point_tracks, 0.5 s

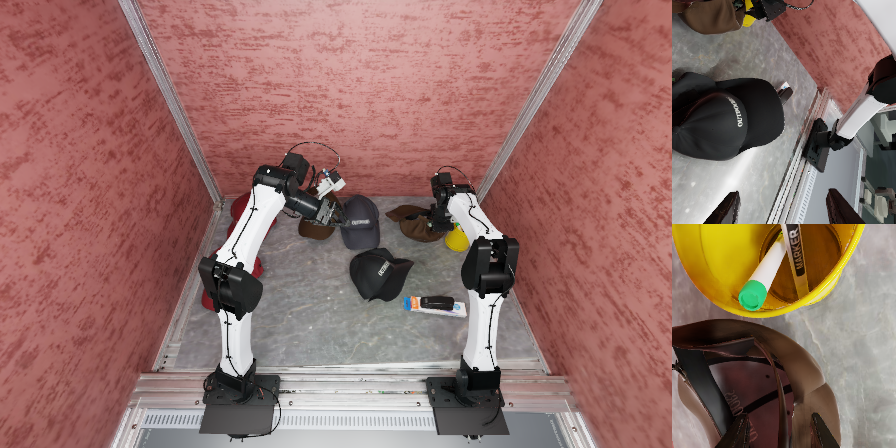R 377 7 993, 22 38 90, 0 92 -39, 32. L 15 -3 736, 83 41 37, 40 4 -92, 50. Camera 890, 1 -63 -77
0: (443.3, 212.1, 0.885)
1: (437.8, 219.3, 1.003)
2: (439.9, 232.5, 0.983)
10: (303.0, 203.3, 0.691)
11: (347.2, 223.2, 0.704)
12: (336.5, 222.4, 0.768)

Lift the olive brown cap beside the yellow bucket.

0: (442.3, 213.7, 0.895)
1: (437.5, 224.8, 1.007)
2: (438.4, 229.8, 0.999)
10: (297.3, 203.0, 0.676)
11: (343.2, 222.0, 0.687)
12: (333.1, 221.4, 0.752)
